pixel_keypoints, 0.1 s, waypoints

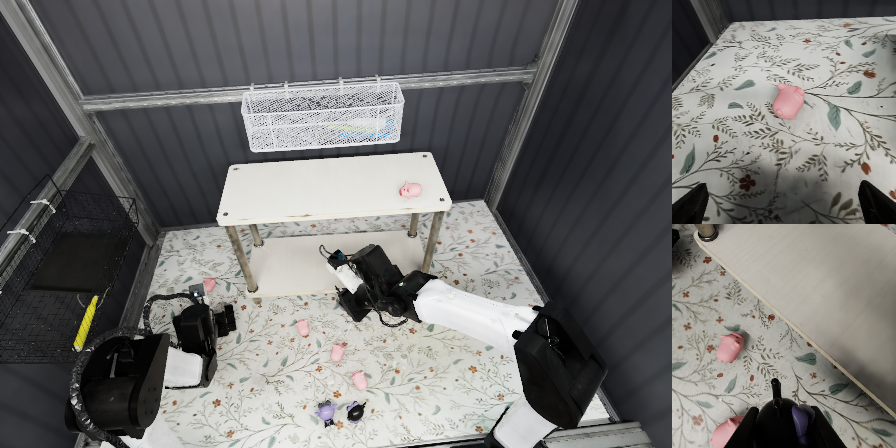R 22 173 846, -47 21 85, 68 -53 51, 33. L -339 227 941, -29 -29 91, 95 -17 25, 94. Camera 874, -4 -69 -72

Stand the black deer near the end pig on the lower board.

R518590516491587534508574519 L369668500
